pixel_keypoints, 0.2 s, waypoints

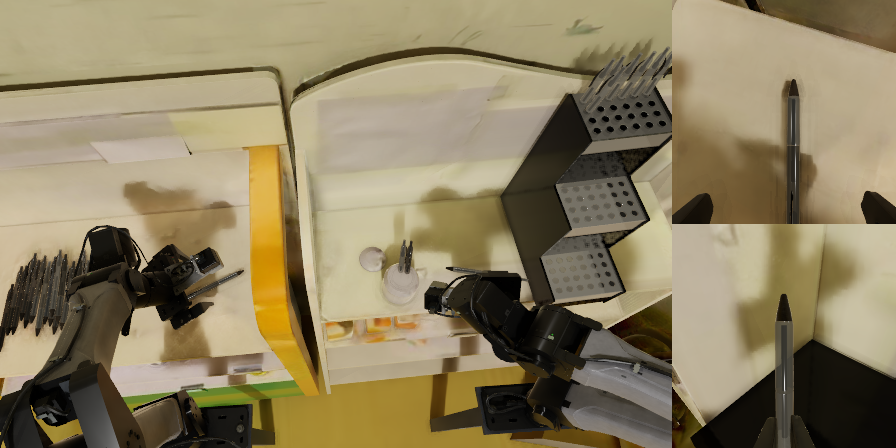R 268 96 797, 12 -37 92, -7 -93 -37, 9. L -265 114 863, 39 4 92, 48 85 -24, 92. Camera 876, -1 -44 -90

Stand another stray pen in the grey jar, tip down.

R661644490649586485647573488 L315599500375630500350550501
